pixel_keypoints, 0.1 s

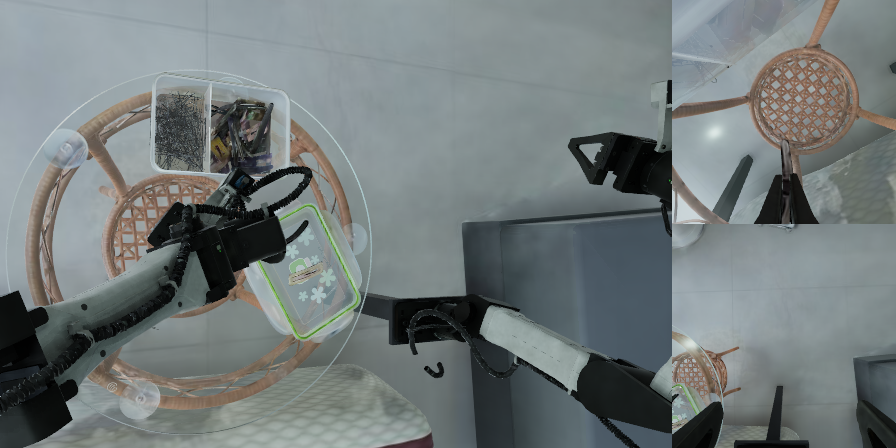R 369 -105 724, -39 -44 81, 90 3 44, 94. L -214 10 765, -32 -17 93, 73 58 36, 6. Camera 898, 44 -3 -90

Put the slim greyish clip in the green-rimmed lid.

R842435500734382498791393501 L396543442393523451381509454
